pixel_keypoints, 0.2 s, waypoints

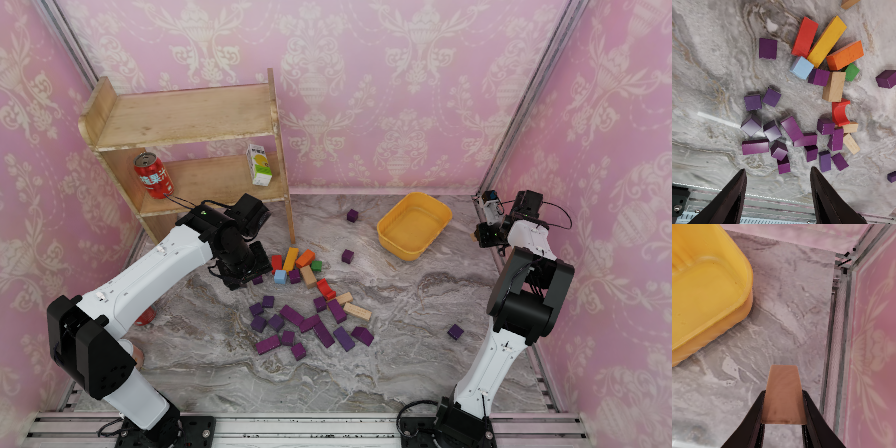R 425 28 1001, -7 4 100, 99 -15 7, 28. L -188 123 801, 10 49 86, 88 -45 15, 52. Camera 886, 0 -64 -77

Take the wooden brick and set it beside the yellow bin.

R666521517636526513649524514 L402547500433569500407589501
